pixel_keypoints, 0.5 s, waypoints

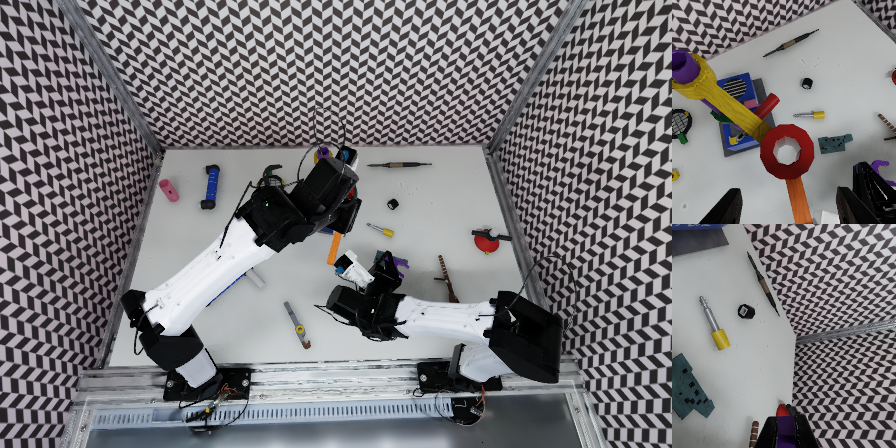R 123 83 864, 28 -71 65, 36 -55 -75, 11. L 8 -47 720, 31 -21 93, 89 41 -21, 60. Camera 943, 2 -49 -87

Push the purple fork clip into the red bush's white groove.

R543603508548545504555541518 L483481500521478500487454500
